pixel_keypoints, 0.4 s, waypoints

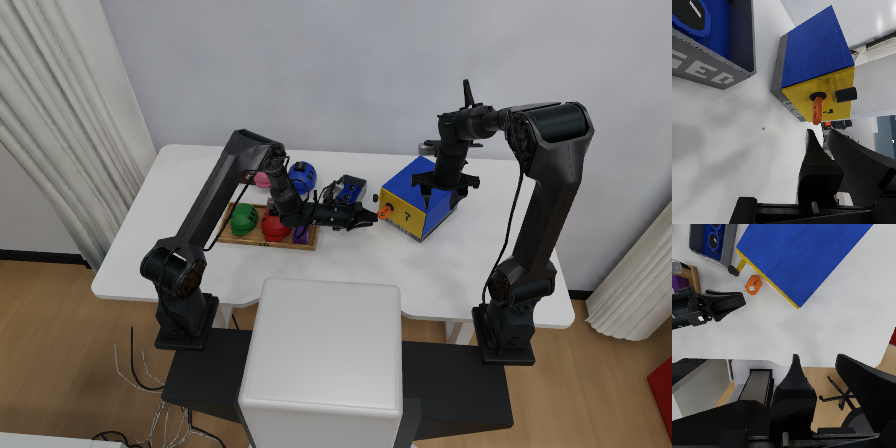R 235 -48 1066, -1 64 77, 100 3 -2, 50. L 92 -14 1233, 91 8 40, 40 -38 -84, 22. Camera 983, 0 -67 -74

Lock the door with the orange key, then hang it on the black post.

R612411500587468500618470500 L499481513543481512538488508
